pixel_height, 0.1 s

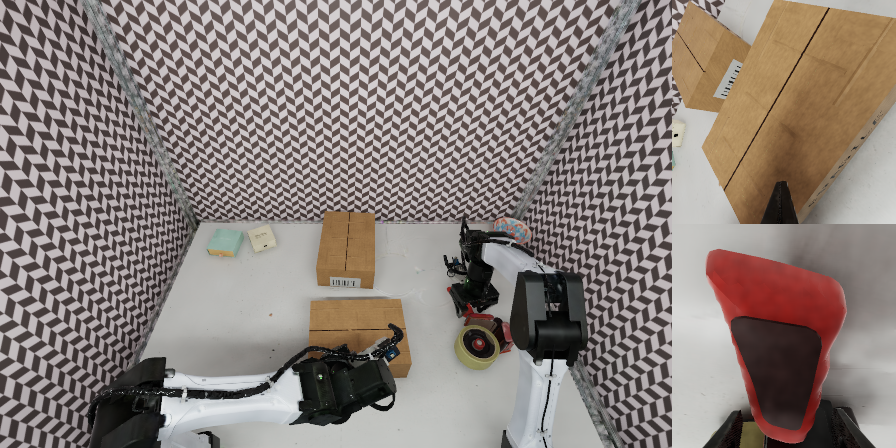R 353 813 452, 5 99 -16, 98 -2 21, 57. L 23 716 293, 18 67 72, 51 56 -65, 0. Camera 856, -1 72 70, 100 1 0

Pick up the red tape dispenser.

R470315048490501498501 L351355140500500500501
